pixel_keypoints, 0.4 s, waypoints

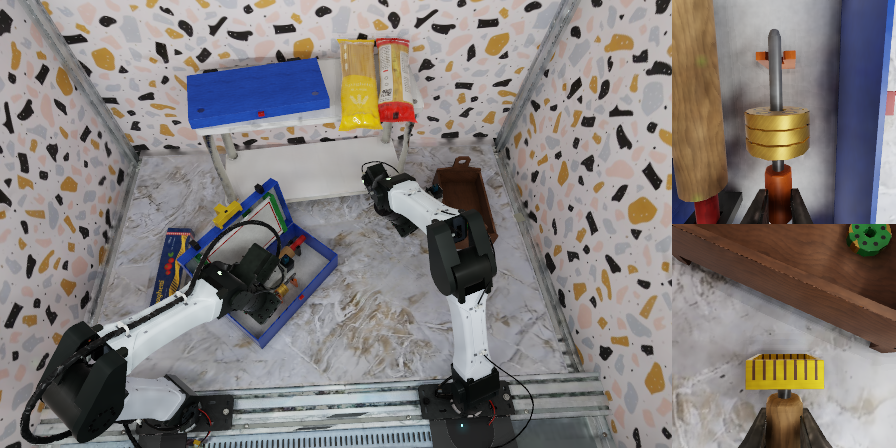R 208 -6 1069, 50 20 84, 43 78 -45, 21. L -163 183 931, 14 28 95, 77 57 -28, 15. Camera 949, 0 -53 -85

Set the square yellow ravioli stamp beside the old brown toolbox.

R559488514577500505580508513 L413608500434621502427613498
